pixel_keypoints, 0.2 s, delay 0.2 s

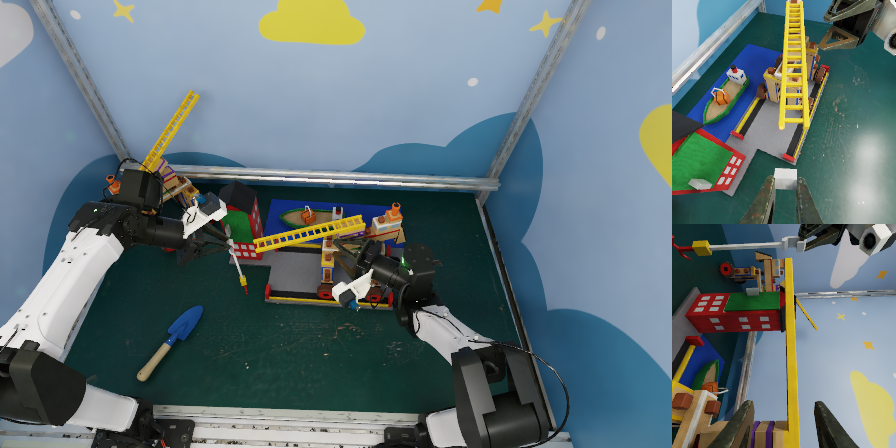R 5 55 803, -87 -39 30, 2 -64 -77, 42. L -235 39 761, 74 19 64, 32 74 -59, 15. Camera 901, 3 -62 -78

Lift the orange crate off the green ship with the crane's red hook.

R540563508491540503492519510 L342512506400533512399523500
